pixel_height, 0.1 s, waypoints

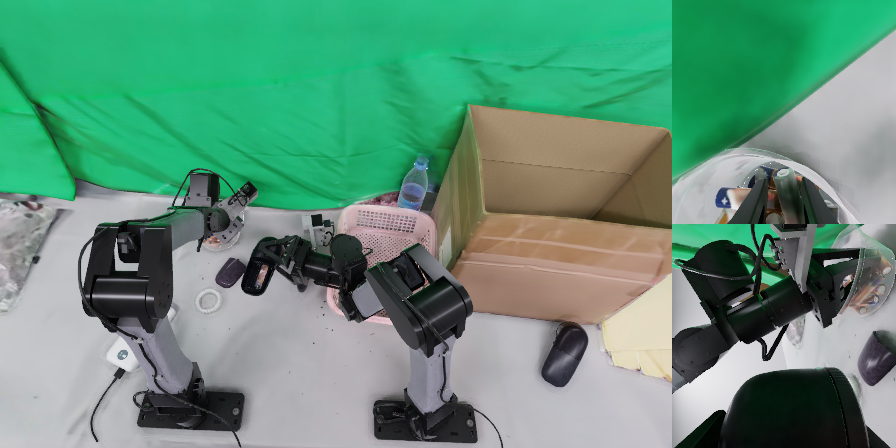R -124 739 406, -95 5 29, 8 99 12, 77. L -247 839 559, 9 82 57, 72 34 -61, 25. Camera 877, 2 84 55, 100 -2 0

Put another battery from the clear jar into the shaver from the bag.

R270254138500500500459 L232220039499500500501
